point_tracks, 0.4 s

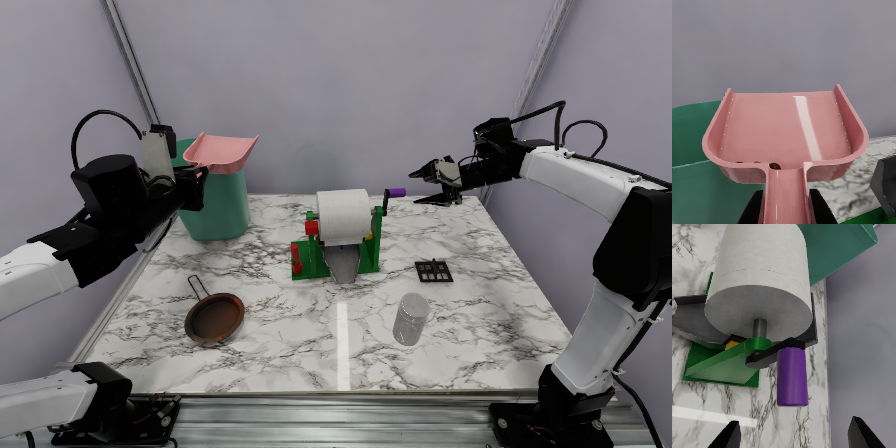R 195 -85 694, -84 18 51, -9 -97 21, 60. L -281 -107 586, 18 -60 78, 98 11 -14, 24. Camera 636, 1 -77 -64
0: (471.1, 175.2, 0.632)
1: (419.6, 204.7, 0.685)
2: (414.7, 173.2, 0.702)
10: (158.1, 203.0, 0.492)
11: (207.1, 172.1, 0.583)
12: (187.3, 170.2, 0.589)

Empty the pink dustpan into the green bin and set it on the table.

0: (471.1, 175.2, 0.632)
1: (419.6, 204.8, 0.685)
2: (414.7, 173.2, 0.702)
10: (141.7, 193.0, 0.527)
11: (180.1, 160.3, 0.615)
12: (171.1, 159.7, 0.616)
